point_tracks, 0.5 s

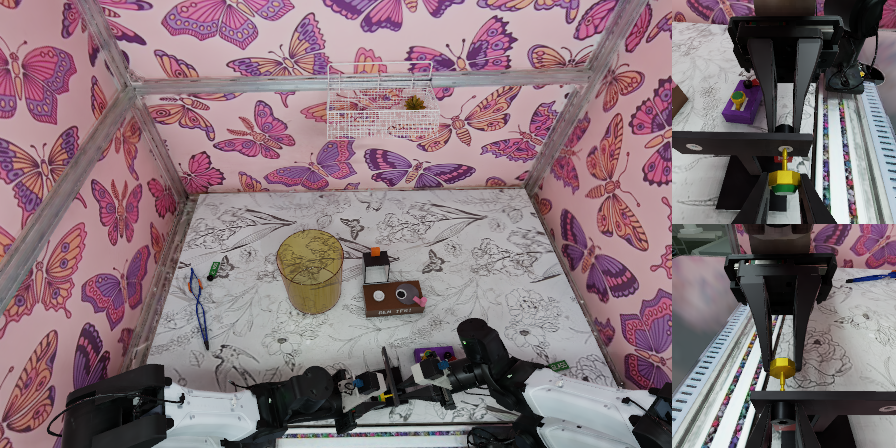R 137 339 737, -92 35 16, -18 -76 63, 15. L 83 349 733, 90 12 42, 19 76 -62, 21. Camera 887, -2 -64 -77
0: (461.5, 374.7, 0.718)
1: (406.1, 400.9, 0.726)
2: (401.0, 382.6, 0.748)
10: (323.0, 403.0, 0.682)
11: (380.2, 408.7, 0.720)
12: (374.8, 387.1, 0.746)

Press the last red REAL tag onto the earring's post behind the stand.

0: (461.7, 375.3, 0.719)
1: (405.9, 399.6, 0.729)
2: (401.7, 384.9, 0.747)
10: (322.7, 403.5, 0.683)
11: (378.9, 406.8, 0.725)
12: (374.9, 390.5, 0.744)
